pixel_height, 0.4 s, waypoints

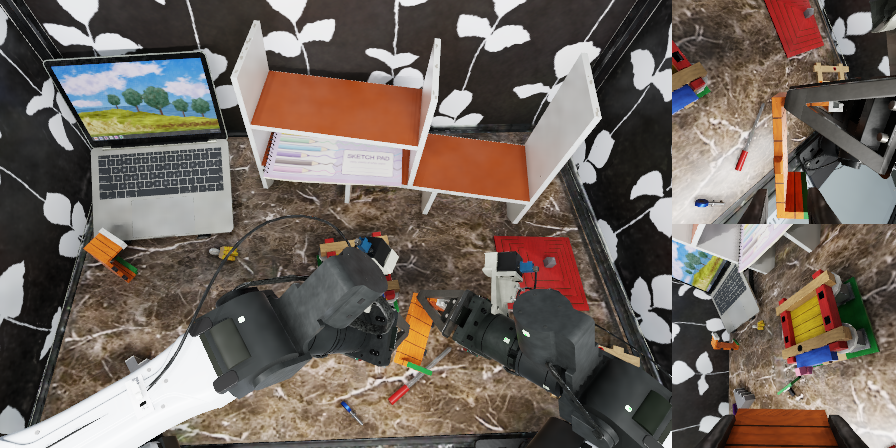R 151 586 194, -59 53 61, 64 77 -5, 59. L 81 552 149, 67 72 20, 72 -56 -40, 27. Camera 818, 0 87 49, 100 -1 0

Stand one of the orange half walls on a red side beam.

R436300248505500504486 L395325268501499499499
